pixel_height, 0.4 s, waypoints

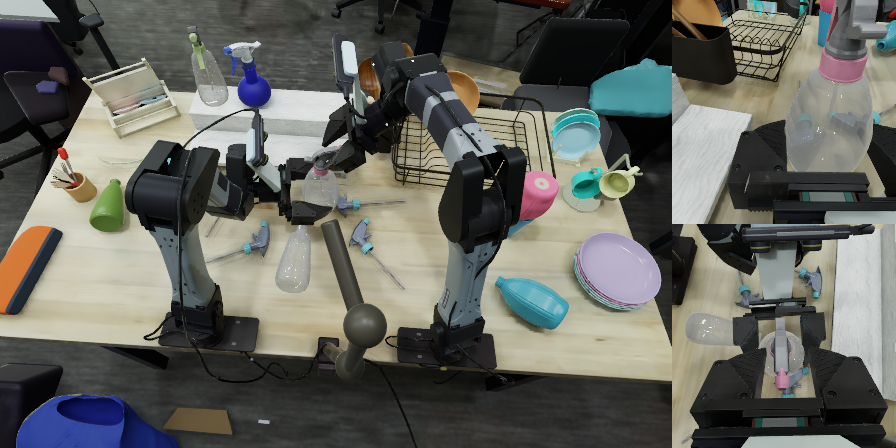R -12 627 526, -74 66 -7, -8 1 100, 50. L -16 753 514, 98 16 11, 11 -3 -99, 82. Camera 849, 1 87 49, 100 -1 0

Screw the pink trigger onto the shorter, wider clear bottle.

R324154222498499504501 L325191095498500500461
